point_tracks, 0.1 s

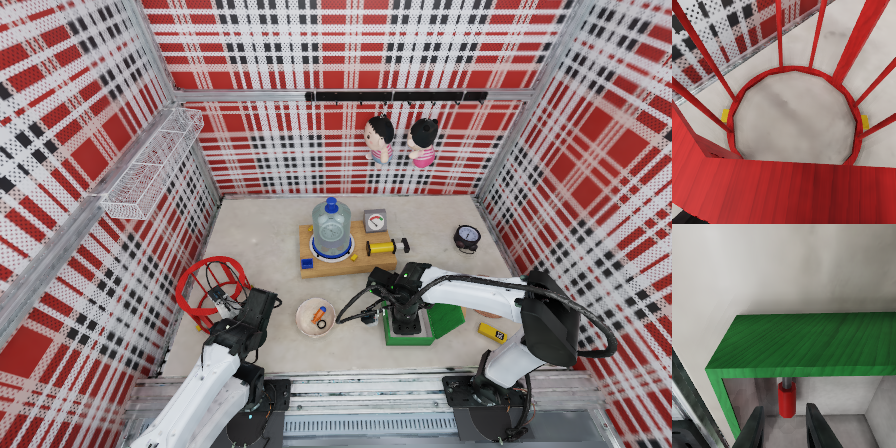R 191 290 779, 12 66 74, 1 -75 66, 28. L -289 255 754, -58 4 81, 67 -55 50, 78. Camera 837, 1 -66 -75
0: (405.9, 307.4, 0.690)
1: (404.1, 334.1, 0.763)
2: (401.5, 317.2, 0.795)
10: (244.5, 327.8, 0.656)
11: (246.1, 303.9, 0.779)
12: (215.4, 329.4, 0.729)

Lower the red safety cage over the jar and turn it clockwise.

0: (405.9, 307.4, 0.690)
1: (404.1, 334.0, 0.763)
2: (401.5, 317.3, 0.795)
10: (244.3, 324.8, 0.662)
11: (247.8, 300.5, 0.785)
12: (216.9, 325.1, 0.739)
